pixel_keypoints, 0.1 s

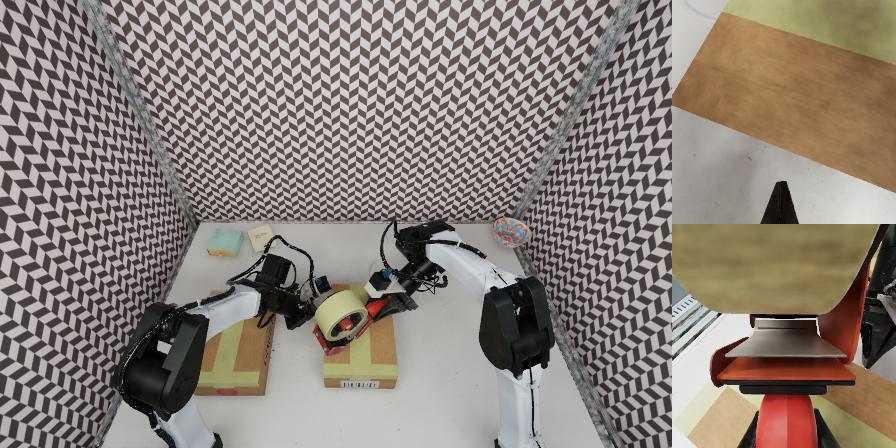R 84 204 749, -72 69 10, -50 -61 61, 27. L -56 235 873, 61 37 70, 33 68 -65, 0. Camera 856, -1 -70 -72

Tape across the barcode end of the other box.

R573585523538641537533631514 L447617500480638497478624503
